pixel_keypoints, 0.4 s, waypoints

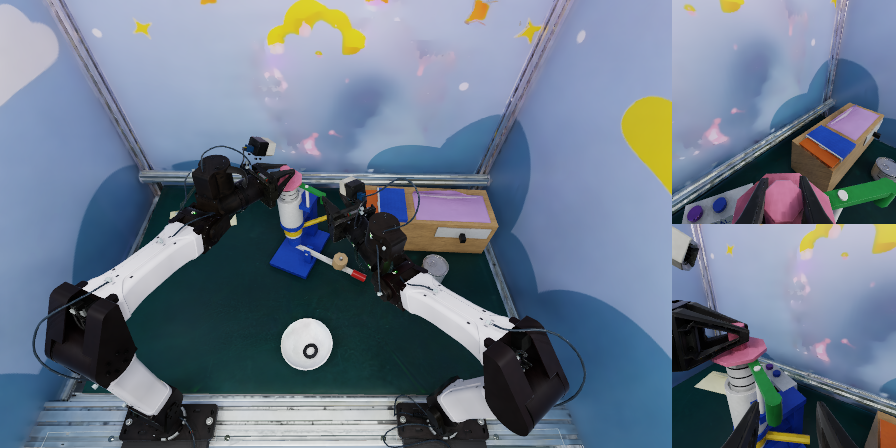R -4 -58 745, -50 -70 50, 86 -37 34, 41. L -115 -123 771, 68 -48 55, 73 54 -42, 22. Camera 880, 2 -63 -77

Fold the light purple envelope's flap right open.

R542541502503489516529482525 L410459507456431509446420505
